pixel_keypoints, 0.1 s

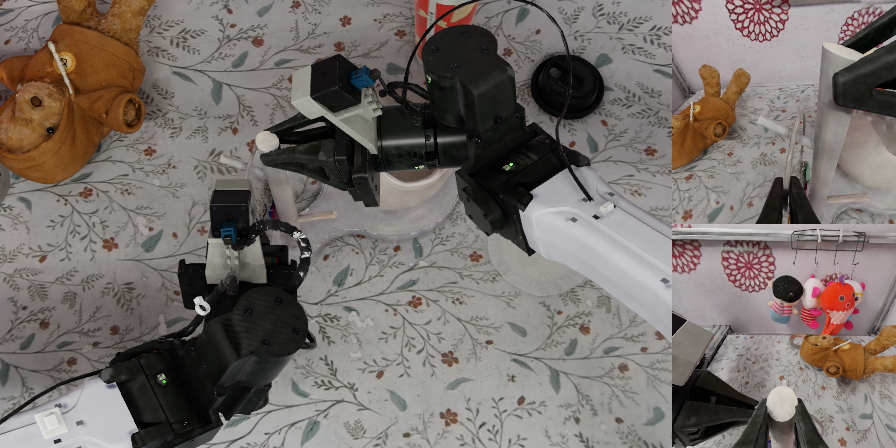R -53 -68 723, -98 5 20, 3 -93 37, 20. L -88 -12 773, -2 -81 59, 100 1 5, 4. Camera 893, -4 -37 -93

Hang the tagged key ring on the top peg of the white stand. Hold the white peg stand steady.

R574370500439412501442359499 L404652501419487501399486501
